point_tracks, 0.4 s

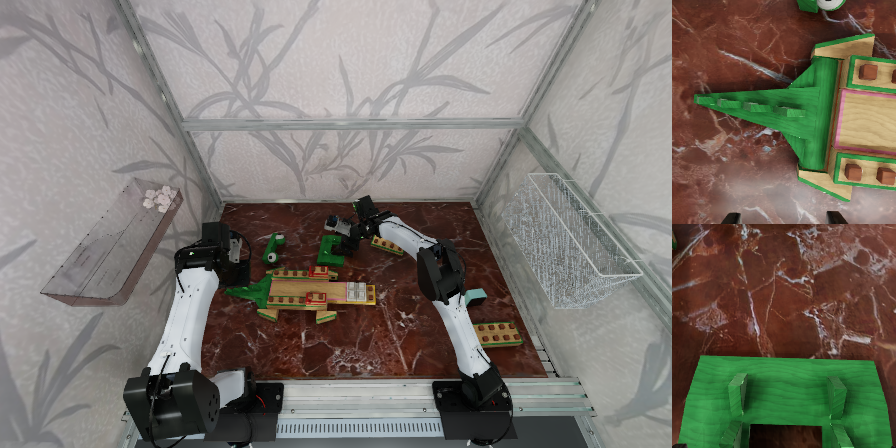R 1 68 1012, -71 36 61, 14 -78 61, 89. L -275 154 780, -2 32 95, 100 -7 5, 37. Camera 886, -1 -64 -77
0: (361.0, 231.4, 0.938)
1: (334.2, 254.9, 0.978)
2: (338.2, 230.6, 1.045)
10: (224.3, 271.3, 0.666)
11: (249.7, 277.2, 0.781)
12: (229.5, 278.9, 0.779)

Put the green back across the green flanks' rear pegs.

0: (359.6, 234.9, 0.958)
1: (333.6, 258.2, 0.997)
2: (338.1, 234.6, 1.066)
10: (224.3, 271.3, 0.666)
11: (249.6, 277.2, 0.781)
12: (229.6, 278.9, 0.779)
